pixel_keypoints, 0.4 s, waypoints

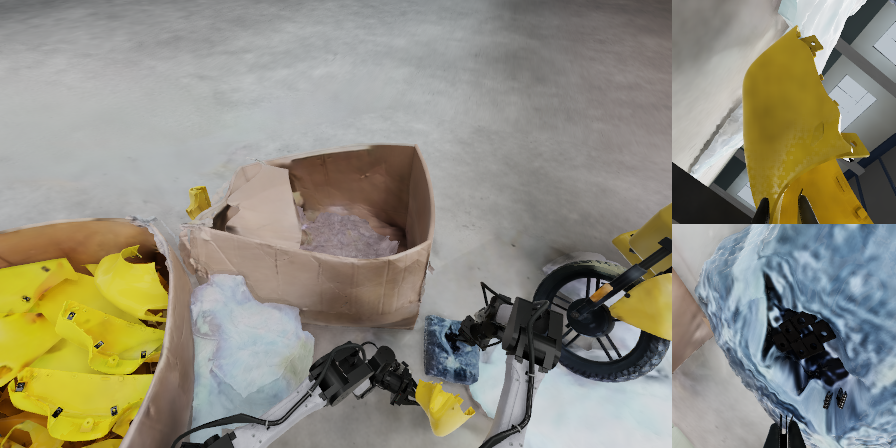R 432 398 1097, -33 48 81, 70 70 -13, 3. L 268 539 957, 89 45 -13, 40 -88 -27, 14. Camera 1194, 0 -68 -74

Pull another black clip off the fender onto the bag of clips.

R642667515619677512622680513 L552733500589758502585765498
